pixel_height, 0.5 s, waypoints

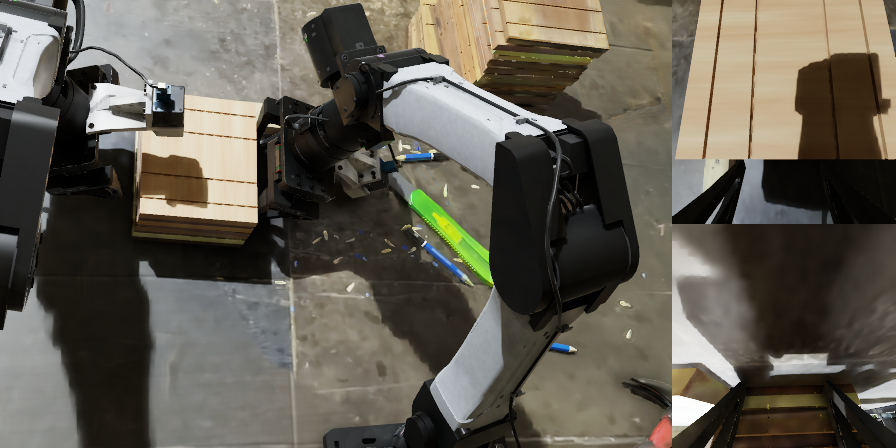R 229 957 468, -36 93 -3, 4 -2 -100, 80. L 70 931 458, 57 82 4, 4 2 -100, 77. Camera 972, 29 87 39, 95 -31 0

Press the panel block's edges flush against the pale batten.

R267178019501501499499 L114162048496502496501
